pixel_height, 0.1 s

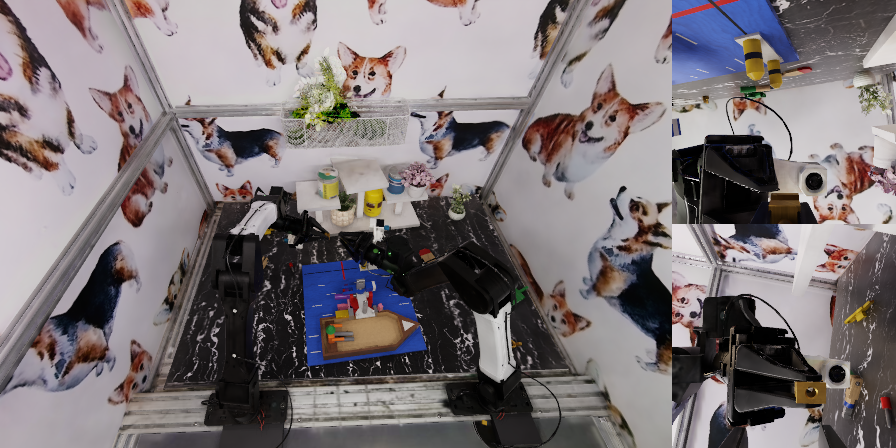R 13 698 561, -83 -2 55, 8 98 16, 34. L -48 714 586, 89 46 -1, 7 -13 99, 14. Camera 863, -1 75 66, 100 2 0

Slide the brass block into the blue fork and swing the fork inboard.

R344238165500500500501 L328233167504500497486
